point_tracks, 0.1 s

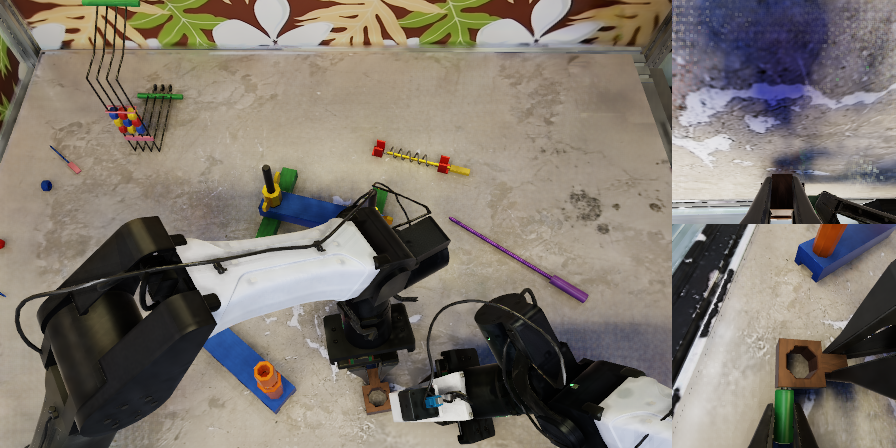R 95 224 670, -73 32 61, -15 -94 31, 12. L 48 192 688, 11 76 64, 99 -17 3, 14. Camera 720, -1 -48 -88
0: (498.6, 389.5, 0.598)
1: (414.1, 415.3, 0.665)
2: (409.1, 388.7, 0.676)
10: (365.8, 312.0, 0.611)
11: (385.5, 370.4, 0.689)
12: (360.1, 374.9, 0.688)

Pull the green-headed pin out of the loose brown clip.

0: (508.1, 394.8, 0.599)
1: (423.7, 408.6, 0.676)
2: (421.0, 392.3, 0.681)
10: (351.8, 316.3, 0.609)
11: (358.1, 377.8, 0.685)
12: (342.8, 379.9, 0.683)
